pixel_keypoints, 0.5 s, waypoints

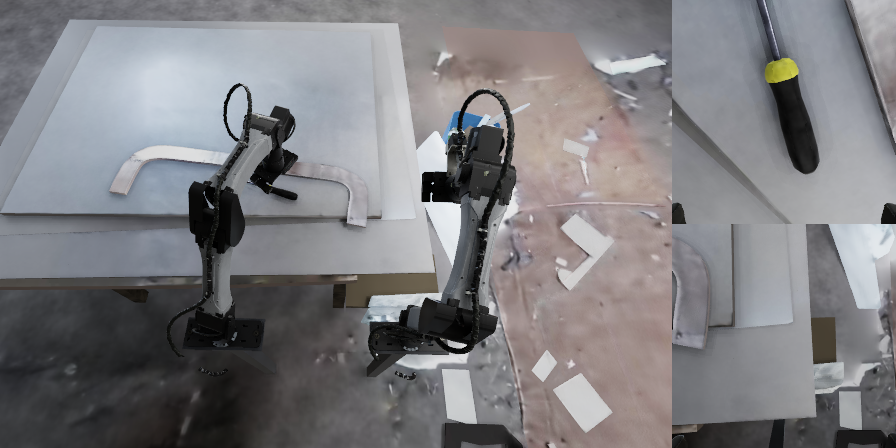R 253 -78 820, -2 -2 100, 100 3 2, 93. L -175 -132 1035, -6 36 93, 56 -76 33, 93. Camera 989, 2 -47 -88

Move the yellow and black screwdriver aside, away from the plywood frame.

L449402550460418544445461532
